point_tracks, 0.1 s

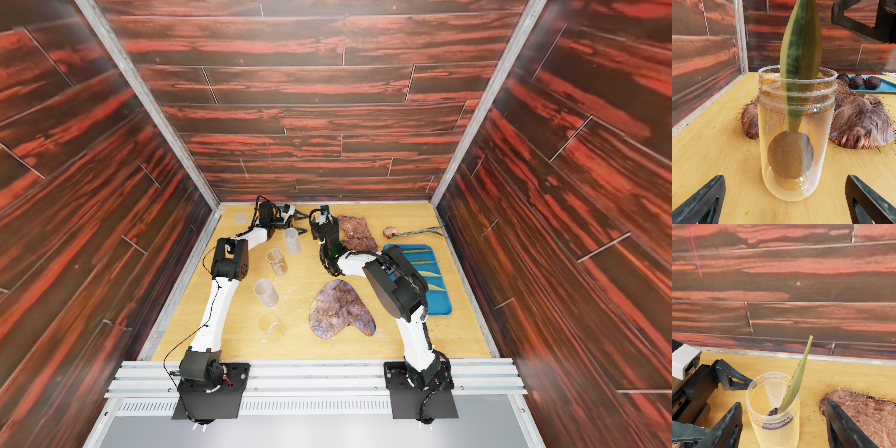R -55 -27 837, -19 -67 72, 98 -12 15, 59. L -141 -3 962, 100 1 3, 1 76 -65, 83. Camera 797, -1 -64 -77
0: (327.3, 238.7, 0.751)
1: (312.8, 218.6, 0.832)
2: (332.1, 216.3, 0.843)
10: (279.6, 223.1, 0.959)
11: (304.7, 232.1, 0.929)
12: (306.6, 215.3, 0.995)

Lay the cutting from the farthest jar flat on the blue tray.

0: (327.1, 236.2, 0.762)
1: (312.6, 216.8, 0.843)
2: (331.9, 214.4, 0.855)
10: (282.9, 223.6, 0.959)
11: (307.9, 232.9, 0.929)
12: (309.8, 215.8, 0.996)
